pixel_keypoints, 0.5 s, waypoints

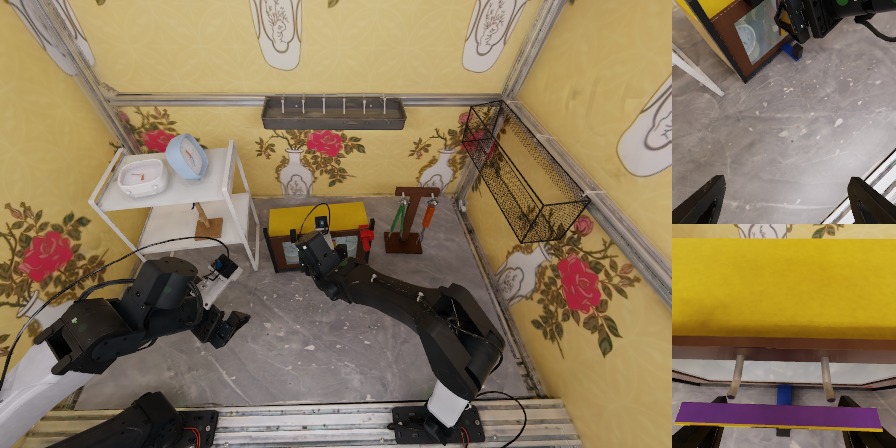R -41 79 799, -14 -19 97, 99 -10 12, 80. L -223 171 593, 38 13 92, 78 49 -39, 91. Camera 801, 1 -65 -76

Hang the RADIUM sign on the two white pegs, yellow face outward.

R490561513470542512501538510 L344635500413647498378597502
